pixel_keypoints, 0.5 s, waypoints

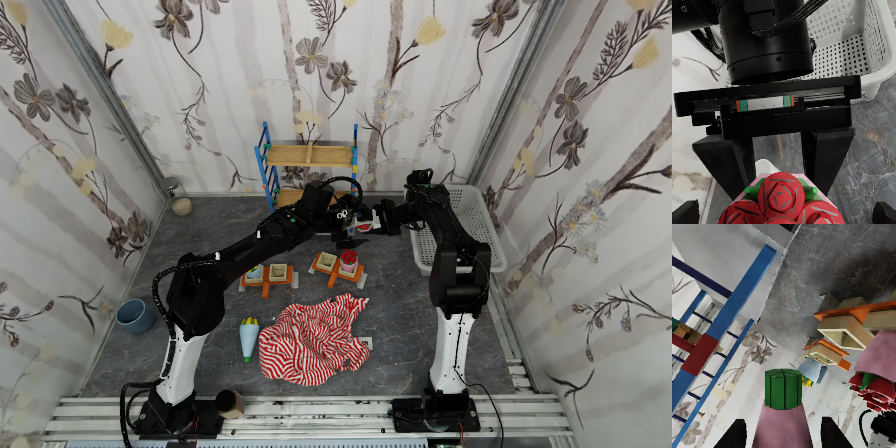R 89 3 925, -81 25 53, 18 97 -18, 37. L 74 -2 878, 82 4 58, 7 98 -16, 95. Camera 891, 0 -63 -77

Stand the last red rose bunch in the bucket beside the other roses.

R568485500529492498531512502 L491495500528517503526479496
